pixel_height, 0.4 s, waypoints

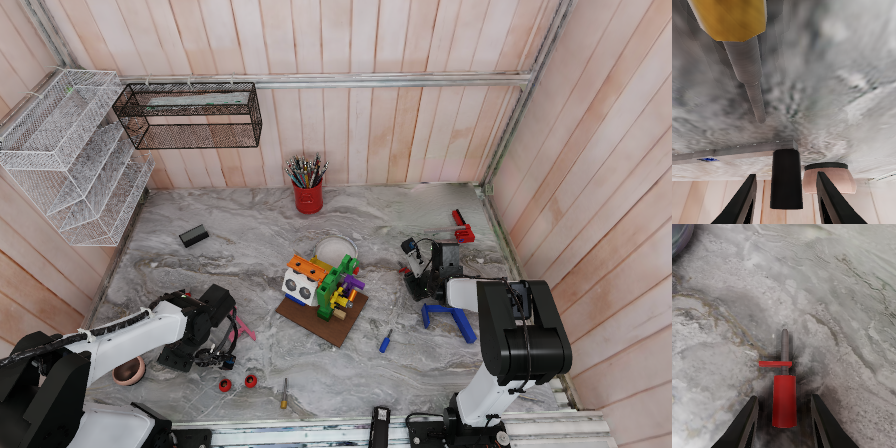R 202 840 502, -24 76 61, 87 -10 48, 37. L -371 821 294, -50 86 10, -19 0 -98, 43. Camera 858, 0 77 63, 100 1 0

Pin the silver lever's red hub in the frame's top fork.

R413276018500500500463 L177351037500501500462
